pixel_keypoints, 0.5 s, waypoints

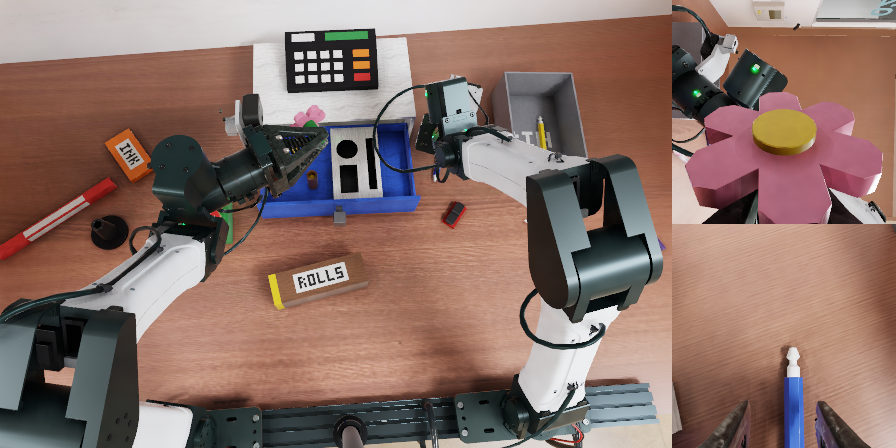R 208 -175 850, 16 -31 94, 96 26 -7, 31. L -25 -116 603, 88 -45 15, 0 -32 -95, 18. Camera 786, 0 -32 -95

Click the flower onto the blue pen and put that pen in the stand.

R613385525594370524622380523 L401430500481367514482379486
